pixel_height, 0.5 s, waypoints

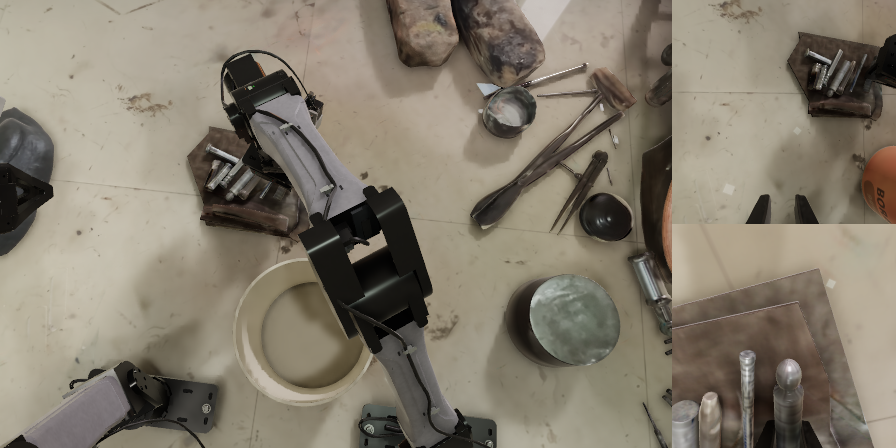R -83 718 275, 0 100 1, 90 0 -44, 14. L -343 488 171, 23 89 40, 97 -20 -12, 16. Camera 749, 0 97 26, 100 0 0

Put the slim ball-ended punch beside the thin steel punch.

R288181023498500499494 L035191261500500500499
